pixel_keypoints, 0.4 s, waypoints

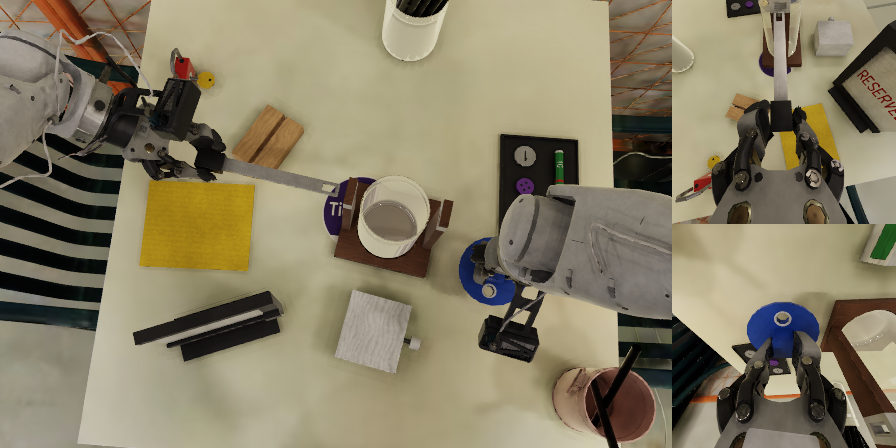R 230 65 847, 1 22 98, -96 -26 7, 26. L -171 -84 809, 79 32 51, -24 94 -22, 28. Camera 915, 0 -23 -97

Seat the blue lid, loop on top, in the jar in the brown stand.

R700415432678447446663440443 L291355500374418504378398496
